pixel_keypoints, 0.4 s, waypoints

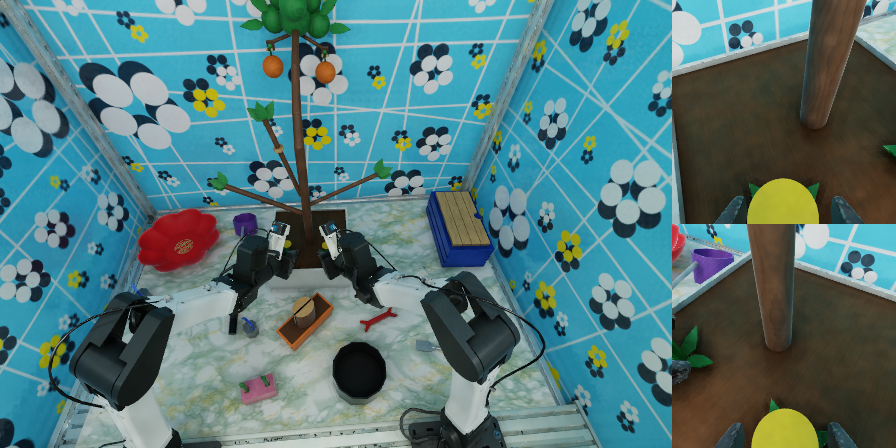R -25 75 874, -49 -25 83, 83 -43 36, 45. L -135 75 879, 37 -31 88, 91 31 -27, 45. Camera 839, -1 -65 -76

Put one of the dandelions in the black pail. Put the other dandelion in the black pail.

R513563500482547501500533498 L429567500462544501444534498
